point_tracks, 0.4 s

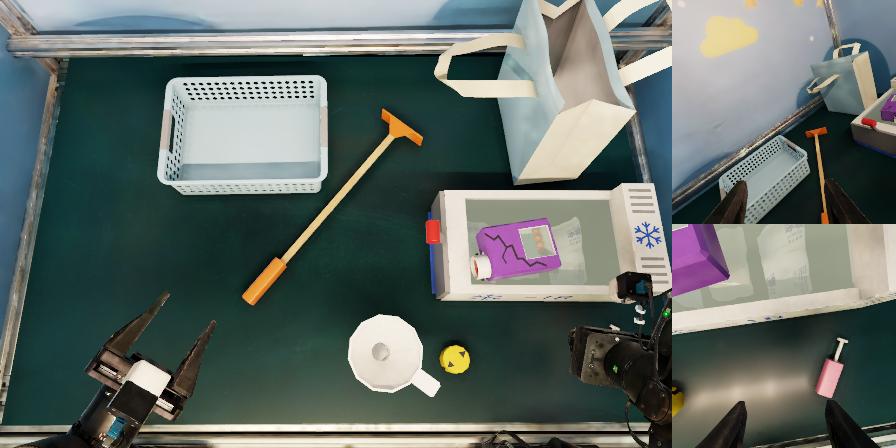R 379 171 699, 10 -8 99, 99 13 -9, 56. L -167 103 528, 53 -82 22, 80 57 20, 54. Camera 853, -1 -29 -96
0: (639.9, 373.7, 0.580)
1: (569.4, 337.8, 0.703)
2: (623.9, 345.6, 0.696)
10: (114.7, 416.9, 0.502)
11: (212.5, 335.4, 0.535)
12: (154.1, 299.4, 0.521)

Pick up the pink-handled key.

0: (650.2, 388.7, 0.604)
1: (585.3, 345.1, 0.727)
2: (637.7, 362.3, 0.718)
10: (114.7, 417.1, 0.502)
11: (212.5, 335.6, 0.535)
12: (153.9, 299.6, 0.521)
